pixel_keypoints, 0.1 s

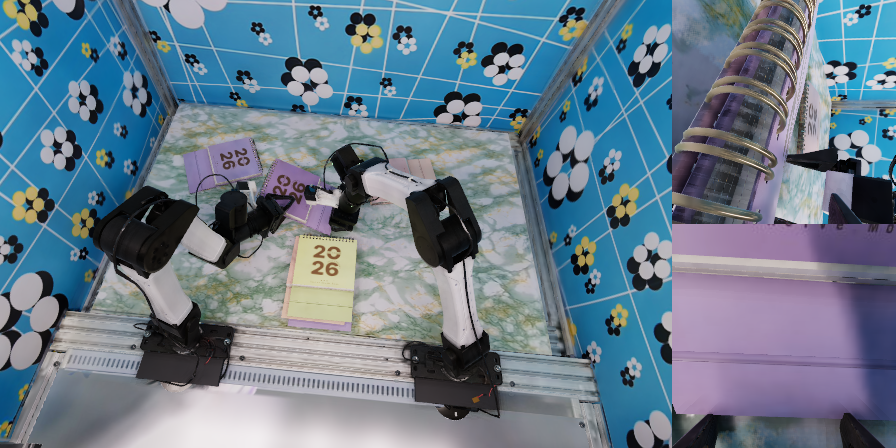R 6 -18 1011, -31 39 87, 21 -86 46, 70. L -127 -47 961, 65 -39 65, 38 -58 -72, 52. Camera 883, 3 -50 -87

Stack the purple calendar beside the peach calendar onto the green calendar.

R512467523494517519501477520 L421500471447453500443466468
